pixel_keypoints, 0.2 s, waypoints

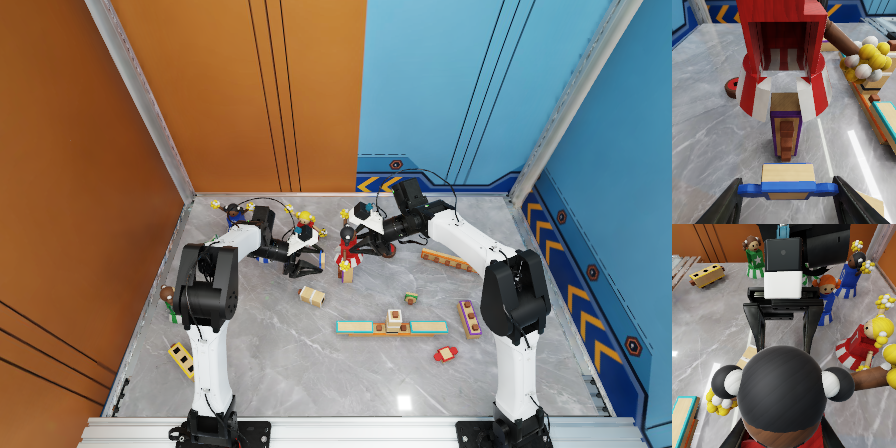R 45 50 891, -86 33 38, 0 -76 65, 40. L -48 100 948, 91 27 31, -1 76 -65, 63. Camera 883, 0 -64 -77

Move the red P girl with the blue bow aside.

R561505494518532509518523479 L441538500482564514483545486
